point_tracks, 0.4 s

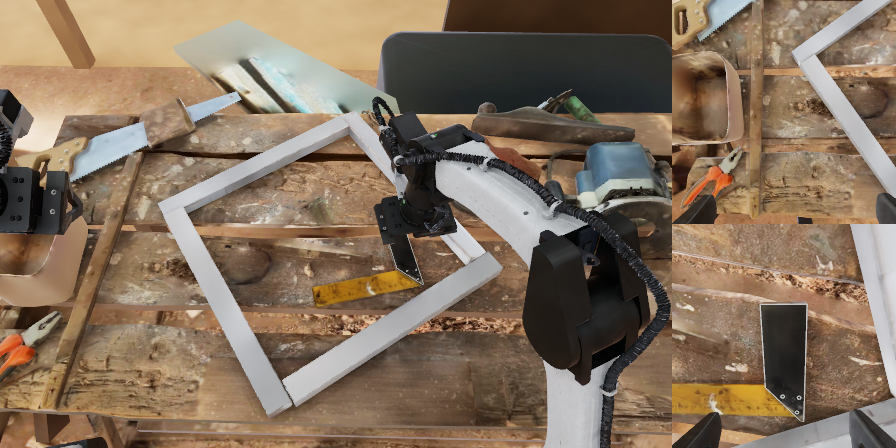R 124 19 816, -3 44 90, 98 -16 11, 74. L -356 -21 566, 1 6 100, 100 3 -1, 92. Camera 784, 0 -54 -84
0: (421.9, 200.9, 0.708)
1: (382.1, 239.4, 0.811)
2: (434.8, 230.3, 0.821)
10: (-46.1, 194.1, 0.446)
11: (82.1, 207.8, 0.566)
12: (-11.4, 205.2, 0.567)

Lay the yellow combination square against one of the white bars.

0: (416.1, 223.6, 0.760)
1: (378.9, 256.7, 0.863)
2: (429.2, 247.9, 0.873)
10: (-46.1, 194.1, 0.446)
11: (82.3, 207.9, 0.566)
12: (-11.4, 205.3, 0.567)
